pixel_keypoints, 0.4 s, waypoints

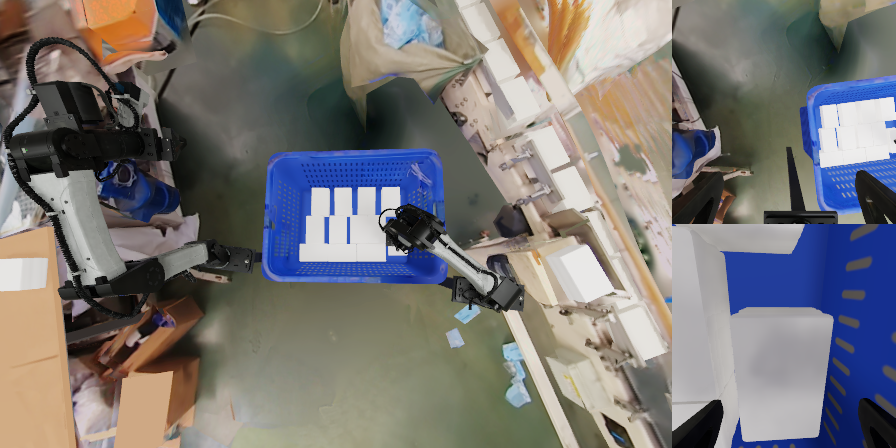R 298 62 1244, 14 -2 99, 99 -4 -14, 93. L -408 -197 636, 13 -35 93, 99 12 -10, 94. Camera 1757, -6 -12 -99

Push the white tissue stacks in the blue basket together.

R570502481557512480576494486 L284381500
